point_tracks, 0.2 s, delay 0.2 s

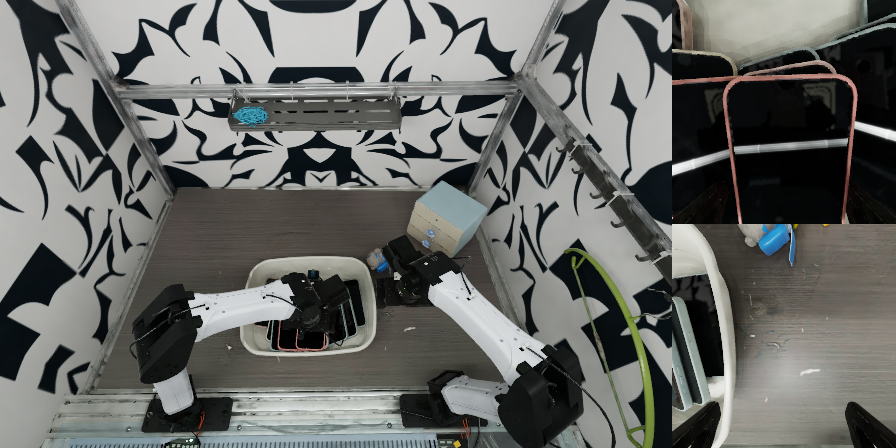R 162 187 807, 0 39 92, 100 -3 1, 90. L -69 257 846, -3 43 90, 100 8 0, 84. Camera 885, 0 -63 -78
0: (410.2, 287.8, 0.697)
1: (378.4, 298.4, 0.806)
2: (421.6, 297.0, 0.808)
10: (308.1, 313.1, 0.737)
11: (329.7, 322.4, 0.846)
12: (290.7, 319.5, 0.846)

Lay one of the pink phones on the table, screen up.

0: (410.2, 287.8, 0.697)
1: (378.3, 298.5, 0.806)
2: (421.6, 297.0, 0.808)
10: (308.2, 314.4, 0.751)
11: (327.7, 323.6, 0.859)
12: (292.2, 321.8, 0.858)
